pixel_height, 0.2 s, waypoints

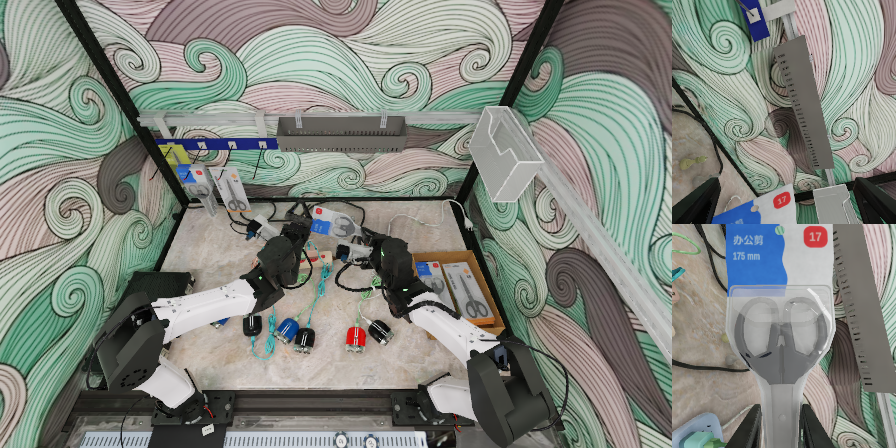R 69 646 496, -37 21 91, 26 -91 32, 29. L -111 577 510, 6 -2 100, 32 -95 -4, 95. Camera 883, -1 77 64, 100 1 0

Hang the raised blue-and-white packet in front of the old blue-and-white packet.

R349222276530494505494 L294214305500497500501
